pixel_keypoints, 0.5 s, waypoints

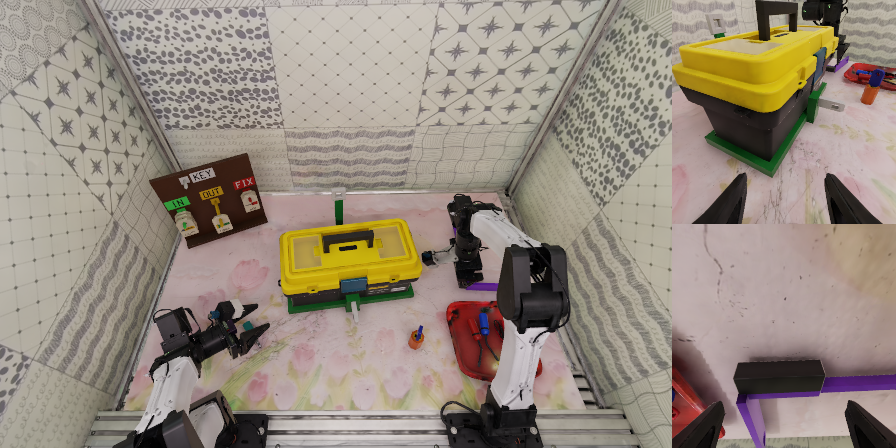R 370 130 963, 23 61 76, 5 -78 62, 89. L -186 225 803, 80 -33 50, 58 64 -51, 57. Camera 895, -2 -62 -78

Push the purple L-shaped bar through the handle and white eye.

R626542522628604515620552521 L374677500432660498415619502
